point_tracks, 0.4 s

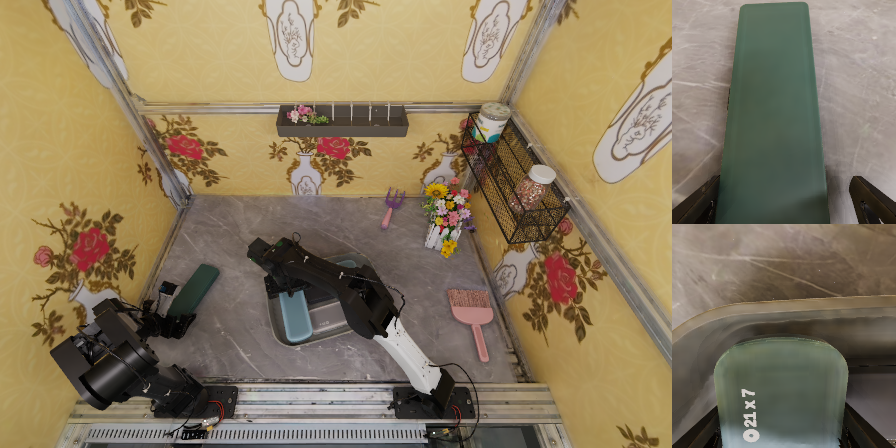R -142 204 915, -1 51 86, 96 -23 16, 75. L -477 268 899, 22 -4 97, 93 30 -20, 88. Camera 885, 0 -64 -77
0: (285.3, 275.6, 0.811)
1: (275.3, 293.6, 0.907)
2: (305.3, 285.4, 0.922)
10: (146.6, 326.5, 0.783)
11: (194.7, 318.2, 0.889)
12: (165.4, 305.5, 0.910)

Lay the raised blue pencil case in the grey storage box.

0: (285.5, 276.1, 0.814)
1: (276.5, 292.2, 0.911)
2: (301.9, 285.6, 0.925)
10: (146.1, 326.2, 0.788)
11: (193.3, 317.0, 0.897)
12: (163.0, 303.9, 0.914)
